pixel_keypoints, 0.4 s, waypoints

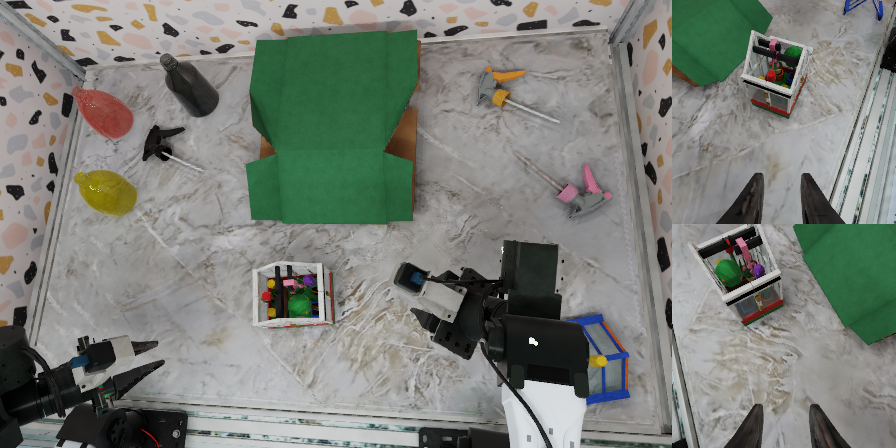R 125 109 662, -48 -5 87, 45 -87 20, 34. L -270 194 690, 81 -21 54, 43 84 -32, 26. Camera 844, -17 -27 -95

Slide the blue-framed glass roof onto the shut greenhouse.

R704698463627669482654623478 L222751493319722497308675499
